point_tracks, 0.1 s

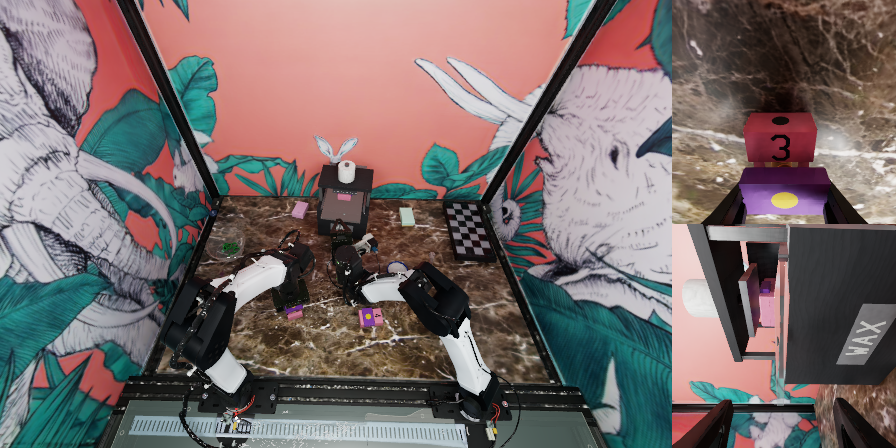R 10 17 918, -10 -75 66, 3 66 75, 70. L -132 253 862, 0 64 77, 94 -25 22, 54. Camera 863, 1 -64 -77
0: (343.5, 259.3, 0.839)
1: (338.9, 220.1, 0.884)
2: (339.3, 237.6, 0.951)
10: (288.5, 287.4, 0.770)
11: (304.9, 301.6, 0.870)
12: (281.7, 309.2, 0.854)

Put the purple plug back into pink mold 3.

0: (343.2, 258.6, 0.835)
1: (339.7, 218.7, 0.877)
2: (339.2, 236.1, 0.946)
10: (288.1, 288.0, 0.771)
11: (298.1, 304.5, 0.866)
12: (287.6, 307.9, 0.858)
